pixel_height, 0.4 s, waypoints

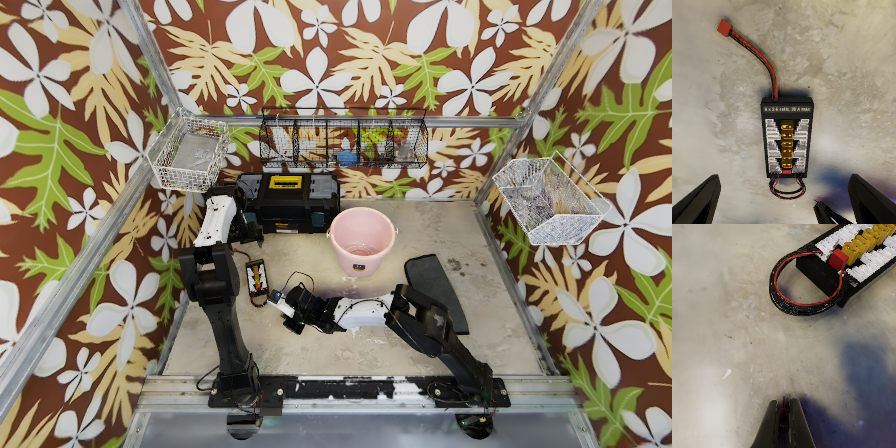R -164 878 335, -66 70 27, 37 0 93, 5. L -300 768 519, 1 100 -2, 95 0 30, 89. Camera 894, 0 78 63, 100 0 0

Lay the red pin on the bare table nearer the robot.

R285314017500500499511 L246248127500499500499
